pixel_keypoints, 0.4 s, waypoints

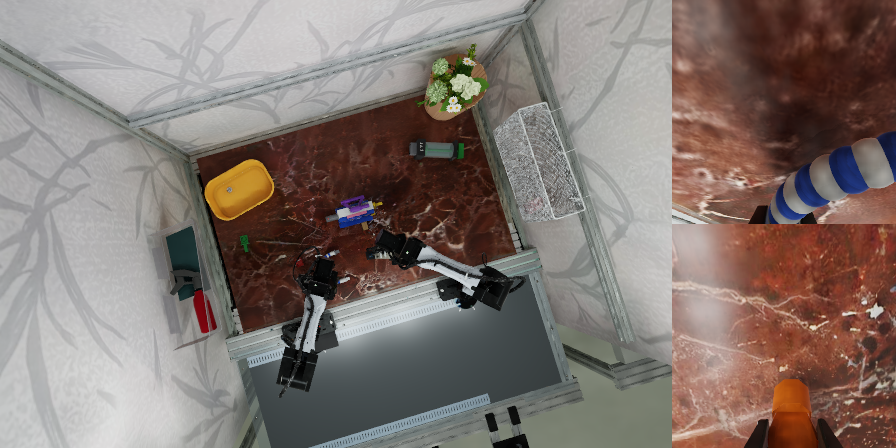R 211 90 1309, -8 4 100, -20 -98 2, 25. L -10 220 1338, 28 6 96, 16 -99 2, 15. Camera 1378, 0 -5 -100

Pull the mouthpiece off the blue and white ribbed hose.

R565536504561541504558528504 L488591500498583500497590500
